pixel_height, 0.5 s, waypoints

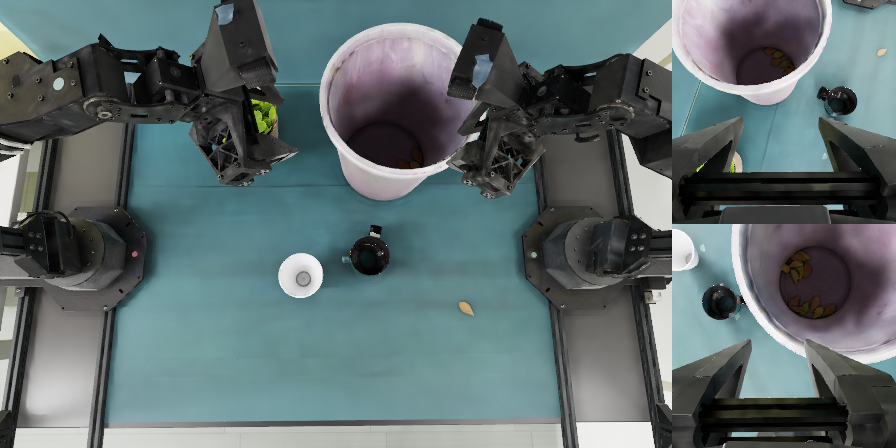R 166 519 219, -39 91 13, 38 3 92, 42. L -59 472 228, 64 75 18, 27 1 -96, 63. Camera 848, 1 98 22, 100 -1 0

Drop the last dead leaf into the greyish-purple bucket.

R479263179474533471495 L283124375500500500501
